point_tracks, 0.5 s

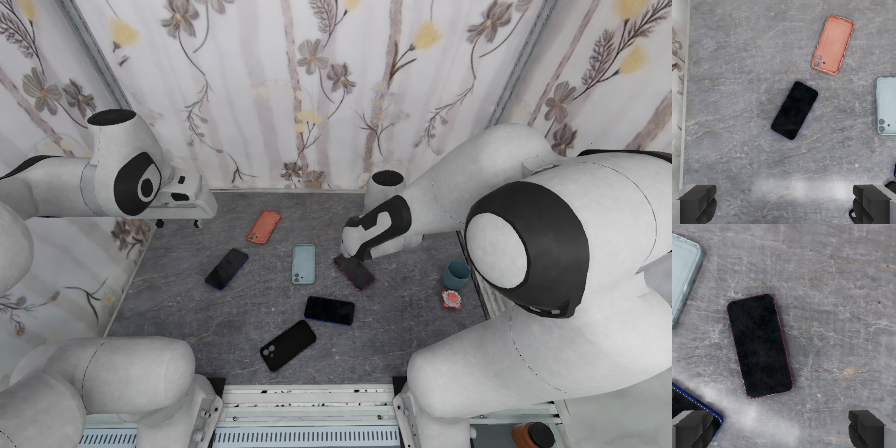R 107 76 877, -2 63 77, 91 -31 28, 78. L -373 -2 706, -4 61 79, 100 -1 5, 78. Camera 875, 3 -63 -78
0: (378.0, 224.0, 0.784)
1: (357.9, 255.6, 0.863)
2: (386.9, 244.4, 0.891)
10: (156.2, 187.3, 0.611)
11: (199.6, 223.0, 0.709)
12: (157.2, 223.3, 0.704)

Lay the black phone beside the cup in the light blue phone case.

0: (363.1, 235.4, 0.842)
1: (346.5, 265.6, 0.917)
2: (371.7, 251.4, 0.953)
